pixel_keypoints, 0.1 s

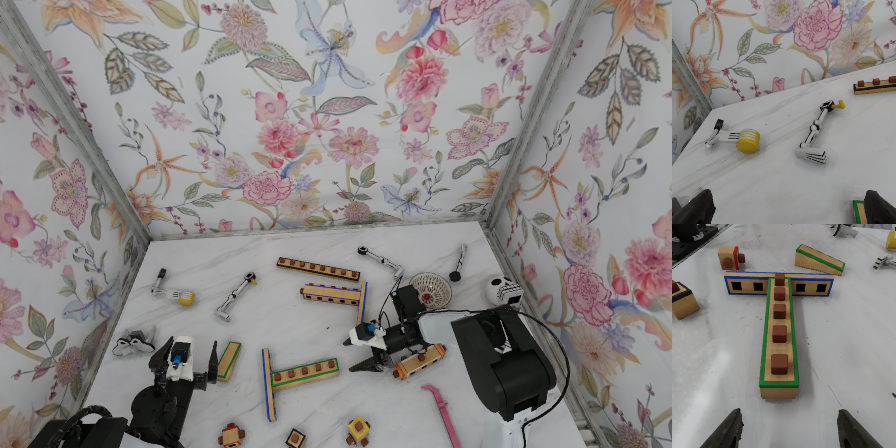R 36 313 835, -89 41 19, -19 -73 66, 59. L -325 274 798, -3 -64 77, 97 16 16, 93. Camera 866, -2 -70 -72

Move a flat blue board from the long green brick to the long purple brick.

R558673503516722494507679491 L341760500
